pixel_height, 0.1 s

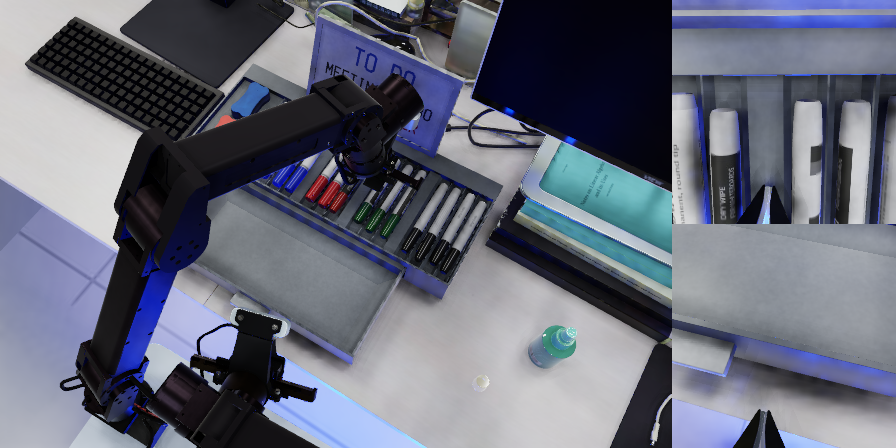R -93 826 205, 22 65 73, 96 -1 -28, 0. L 55 793 467, 15 96 23, 85 -1 -52, 0. Camera 867, 0 90 43, 100 0 0

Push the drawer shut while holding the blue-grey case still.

R273342039500500499500 L362192053492500506500
